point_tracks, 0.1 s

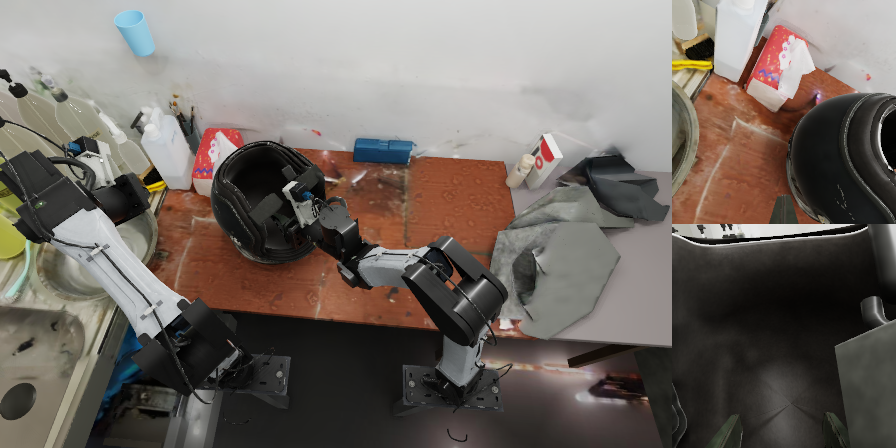R -123 -35 848, -77 -46 43, 63 -62 46, 50. L -359 -58 703, 11 -29 95, 90 -39 -22, 0. Camera 890, 0 -50 -87
0: (321.6, 233.9, 0.796)
1: (270.3, 218.2, 0.832)
2: (292.0, 199.4, 0.865)
10: (98.7, 209.2, 0.589)
11: (148.2, 190.6, 0.701)
12: (139.8, 194.9, 0.705)

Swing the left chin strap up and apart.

0: (324.3, 226.3, 0.760)
1: (269.9, 209.9, 0.792)
2: (292.5, 190.7, 0.826)
10: (98.6, 209.2, 0.589)
11: (148.1, 190.5, 0.701)
12: (139.7, 194.9, 0.705)
